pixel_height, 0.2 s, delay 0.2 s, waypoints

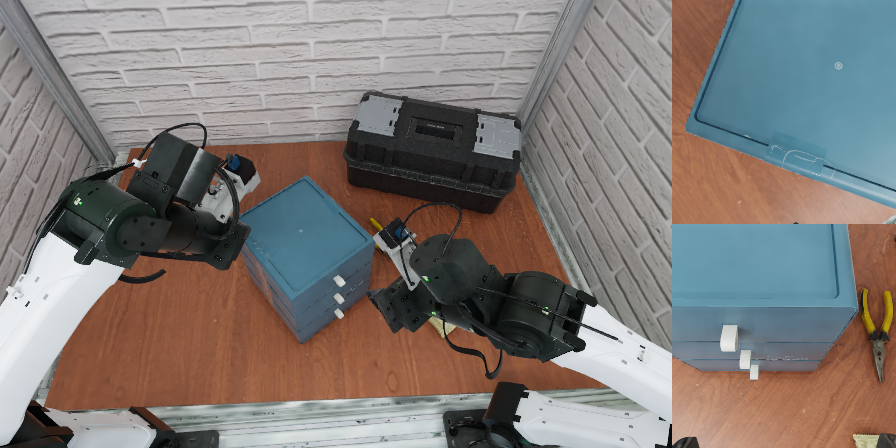R 86 575 288, -46 69 56, 76 -1 65, 80. L -155 522 335, 27 86 44, 86 0 -51, 0. Camera 824, 0 82 57, 100 0 0

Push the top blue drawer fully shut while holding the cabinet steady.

R392279252501502501501 L234239310501500499500
